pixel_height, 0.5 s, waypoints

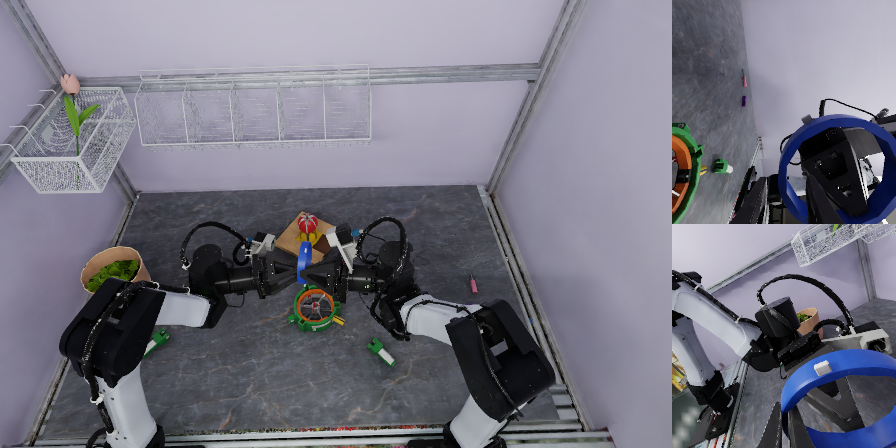R -66 668 412, -99 -1 10, 9 45 89, 6. L -93 727 452, 99 0 15, 1 -100 -5, 29. Camera 888, 0 78 63, 100 1 0

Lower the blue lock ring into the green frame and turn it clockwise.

R306273220500501500494 L299272160499500500501
